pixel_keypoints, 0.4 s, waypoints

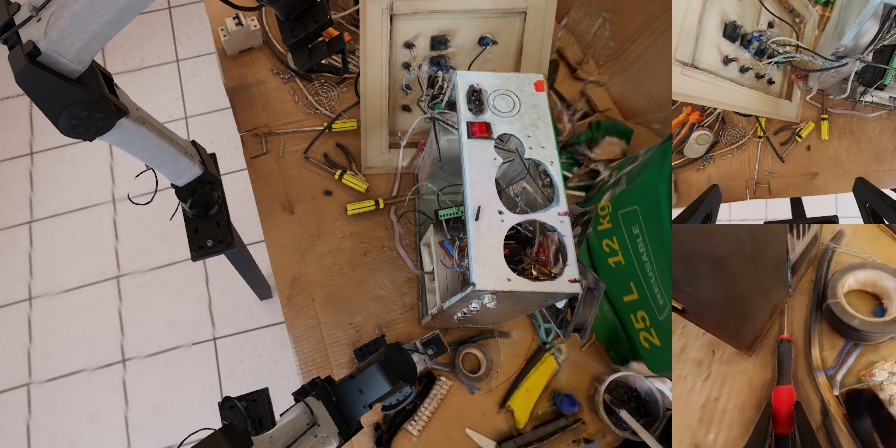R 123 220 775, 58 -12 81, 48 85 -22, 15. L -6 -250 625, 46 20 86, 25 91 -35, 95. Camera 817, 0 -35 -94

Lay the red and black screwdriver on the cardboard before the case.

R530742437565689443572706447
